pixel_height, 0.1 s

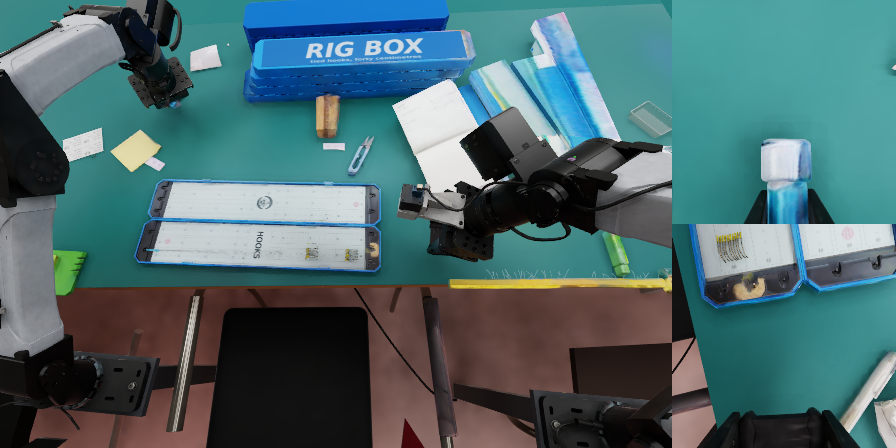R 141 507 195, -40 91 8, 21 1 98, 51. L -389 539 540, -27 90 34, 83 4 56, 25. Camera 568, -4 92 40, 100 5 0

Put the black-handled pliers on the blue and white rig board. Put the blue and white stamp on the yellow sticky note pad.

R410232065501497501476 L166086062507499501482
